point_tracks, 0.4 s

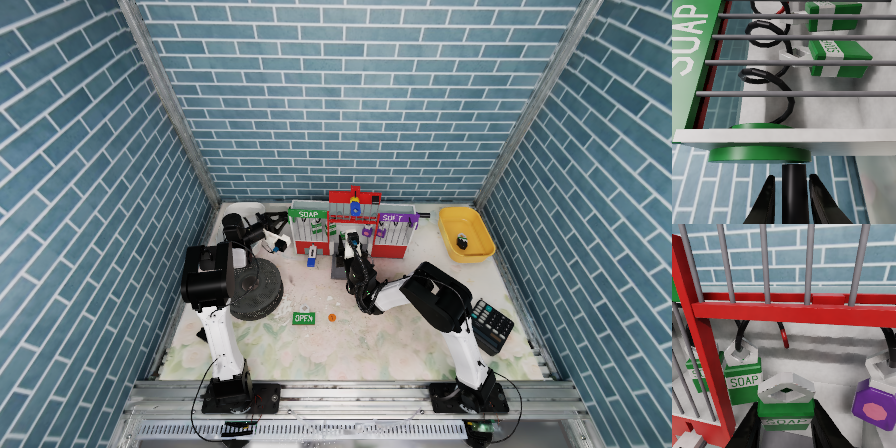R 35 47 939, -18 -77 61, 98 -13 12, 35. L -177 -22 971, 79 -45 42, -1 67 74, 25. Camera 893, 1 -64 -77
0: (354.1, 269.2, 0.865)
1: (338.2, 239.2, 0.936)
2: (354.3, 237.0, 0.942)
10: (253.5, 233.8, 0.921)
11: (285.9, 222.1, 0.988)
12: (284.2, 213.1, 0.954)

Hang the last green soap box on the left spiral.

0: (353.9, 268.3, 0.872)
1: (342.7, 237.8, 0.943)
2: (348.5, 236.9, 0.945)
10: (253.5, 233.7, 0.921)
11: (285.9, 222.0, 0.988)
12: (284.2, 213.1, 0.954)
